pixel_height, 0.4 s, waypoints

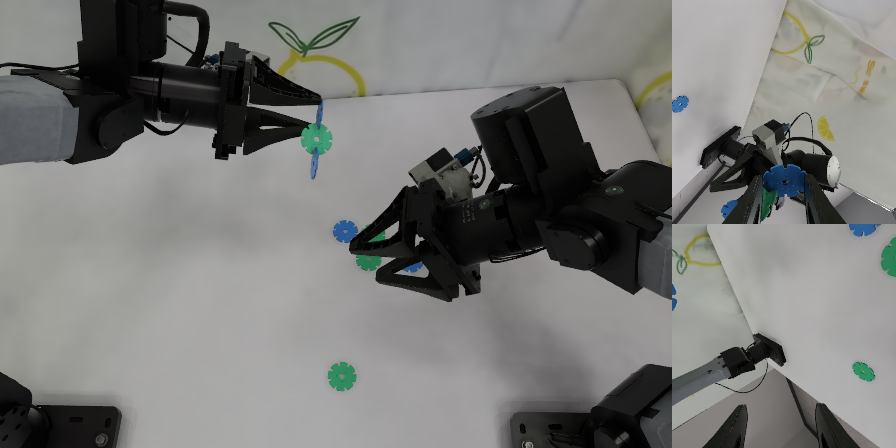R 34 492 224, -83 56 -1, 55 80 -26, 50. L -33 442 368, 97 23 1, 20 -89 41, 31. Camera 640, -1 88 47, 100 1 0

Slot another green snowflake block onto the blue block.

R360297107500510443501 L298120144487491532489
